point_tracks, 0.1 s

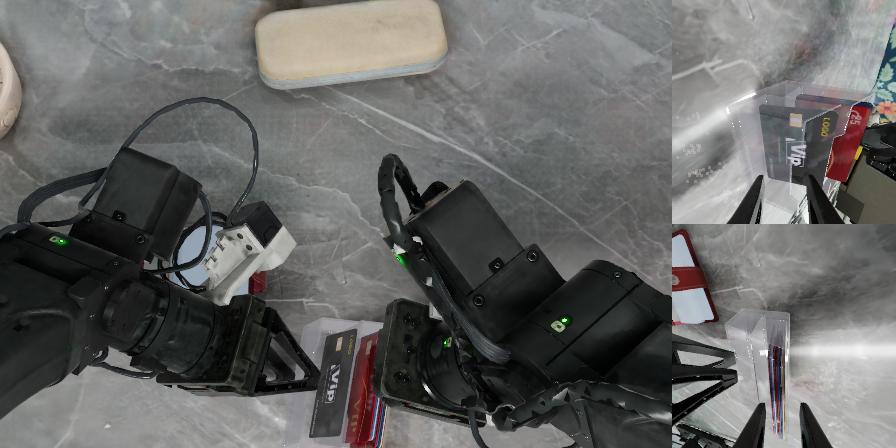R 48 116 669, -37 27 89, 91 29 29, 26. L -35 120 707, 73 40 55, 64 -13 -75, 32. Camera 752, 0 -35 -94
0: (483.2, 356.2, 0.562)
1: (372.8, 371.7, 0.663)
2: (428.2, 386.5, 0.676)
10: (163.7, 324.6, 0.640)
11: (311.7, 376.4, 0.687)
12: (271.9, 376.5, 0.726)

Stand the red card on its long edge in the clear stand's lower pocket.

0: (471.3, 360.0, 0.573)
1: (363.5, 372.1, 0.674)
2: (418.0, 387.2, 0.687)
10: (166.1, 322.2, 0.656)
11: (311.4, 375.4, 0.700)
12: (272.9, 375.3, 0.740)
